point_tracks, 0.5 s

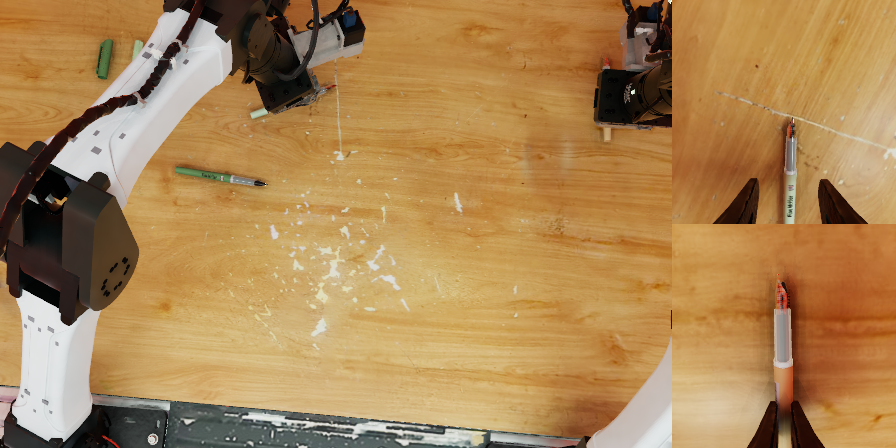R 379 -158 780, 3 -4 100, 100 8 -3, 10. L -45 -188 758, 32 5 95, 36 92 -17, 44. Camera 754, 0 -18 -98
0: (655.9, 93.3, 0.660)
1: (598.7, 108.8, 0.780)
2: (620.3, 110.4, 0.779)
10: (262.9, 53.8, 0.645)
11: (310.8, 105.1, 0.753)
12: (294.1, 63.5, 0.764)

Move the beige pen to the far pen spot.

0: (657.7, 91.0, 0.655)
1: (596.0, 106.0, 0.775)
2: (625.3, 108.0, 0.774)
10: (264.1, 56.0, 0.648)
11: (311.3, 107.7, 0.756)
12: (294.4, 65.8, 0.767)
